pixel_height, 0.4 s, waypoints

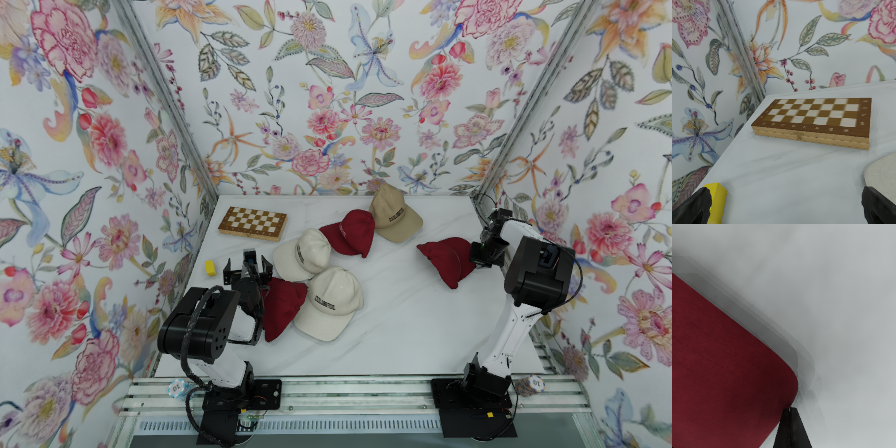R 503 855 524, 4 99 10, 94 -1 -34, 0. L -280 753 478, -31 10 95, 92 26 28, 94. Camera 877, 0 77 64, 100 0 0

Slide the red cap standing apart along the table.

R476256047498497501500 L246260124
